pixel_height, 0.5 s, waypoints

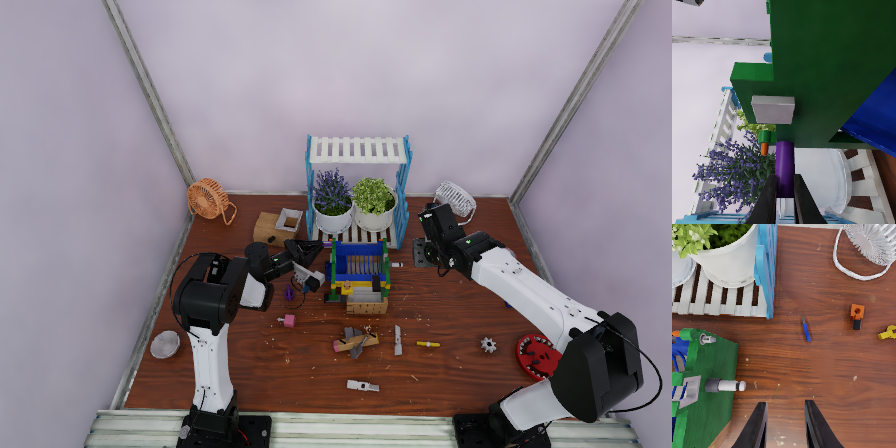R 227 704 489, -1 80 60, 100 -3 5, 28. L -49 757 544, 85 1 52, 0 100 -2, 13. Camera 882, 0 77 63, 100 0 0

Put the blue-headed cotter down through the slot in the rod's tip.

R432255045486476501500 L319246125500500500487
